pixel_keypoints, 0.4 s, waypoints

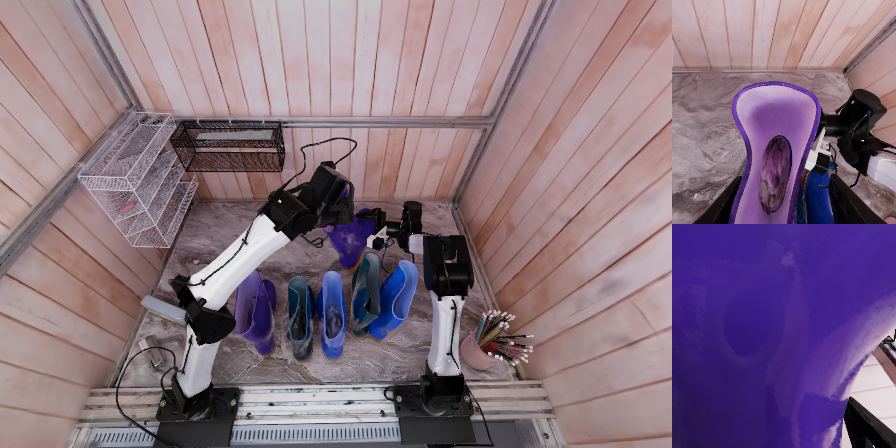R 78 7 981, -98 -10 18, 0 -87 -49, 75. L 10 -41 757, 33 -12 94, 94 -1 -33, 60. Camera 900, 0 -64 -77

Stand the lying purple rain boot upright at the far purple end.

R558508500522513490523493510 L487483502516478504492478500
